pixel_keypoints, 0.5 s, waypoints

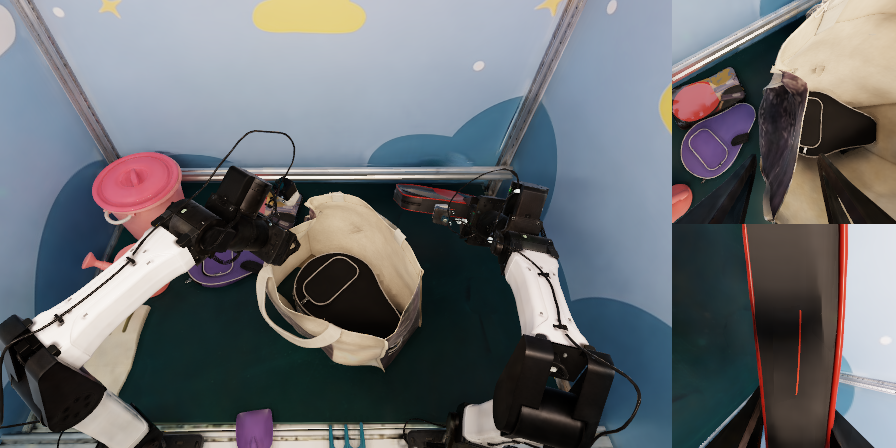R 293 -31 839, -18 -33 93, 17 -94 -30, 42. L -109 30 761, 39 12 91, 80 45 -40, 65. Camera 879, 1 -63 -77

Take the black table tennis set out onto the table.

R663494566627474548632445544 L398493410455510428419479425
